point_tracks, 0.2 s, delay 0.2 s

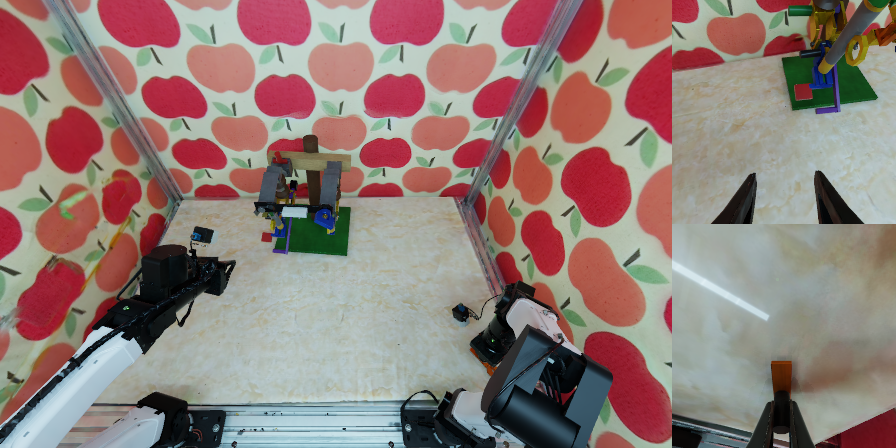R 383 339 720, 7 73 68, 84 -41 35, 12. L -280 97 693, 20 -26 94, 97 18 -15, 44. Camera 798, 0 -65 -76
0: (500.1, 334.5, 0.638)
1: (480.8, 359.5, 0.714)
2: (488.9, 352.4, 0.725)
10: (189.2, 286.1, 0.580)
11: (234.7, 265.8, 0.688)
12: (211.1, 260.6, 0.698)

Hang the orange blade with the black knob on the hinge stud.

0: (503.5, 330.8, 0.621)
1: (484.9, 355.7, 0.699)
2: (490.0, 351.1, 0.706)
10: (191.9, 274.8, 0.589)
11: (237.2, 257.0, 0.694)
12: (220.6, 251.5, 0.705)
